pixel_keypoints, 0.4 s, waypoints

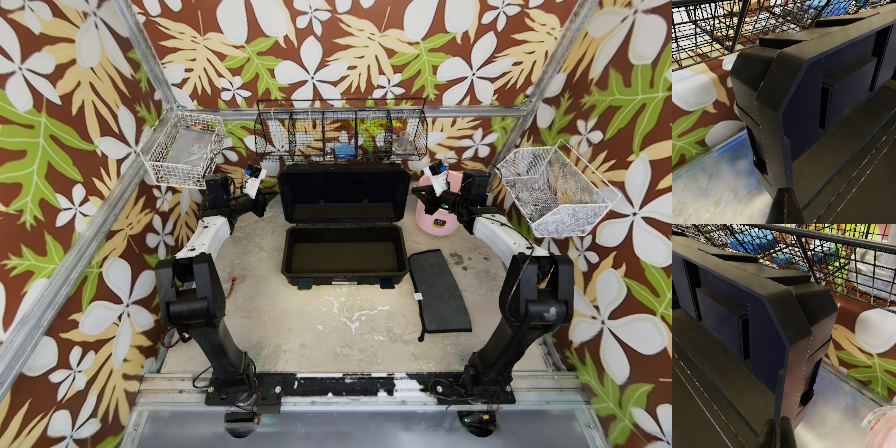R 253 -103 871, -65 -32 69, 73 -53 44, 0. L -201 -97 881, 65 -34 67, 74 49 -47, 0. Camera 874, -2 -62 -78

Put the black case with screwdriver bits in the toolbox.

R615467491578454491582449490 L403472486438455487434451487
